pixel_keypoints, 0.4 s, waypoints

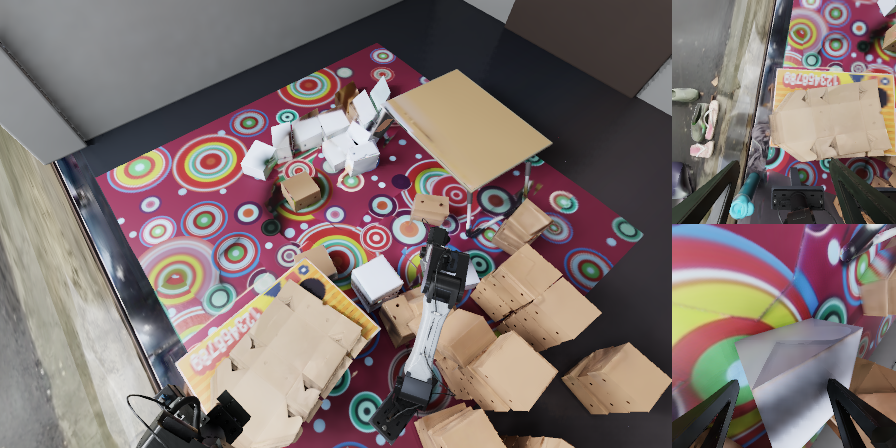R 406 161 1302, 52 29 81, 85 -31 -43, 92. L -243 375 653, -36 18 91, 68 -62 39, 92. Camera 1260, 0 -51 -86

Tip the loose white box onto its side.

R590543518584559517612547521 L373837500
